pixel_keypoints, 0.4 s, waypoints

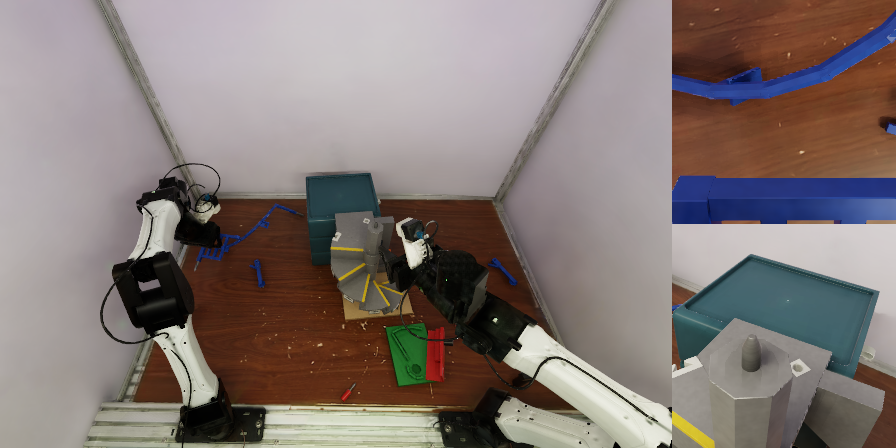R 128 45 682, -43 -52 74, 88 -42 22, 56. L -370 55 928, 14 42 90, 97 13 -21, 50. Camera 874, 0 -64 -77

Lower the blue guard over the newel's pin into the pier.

R595586504543544504575521505 L360487449391504465383501458
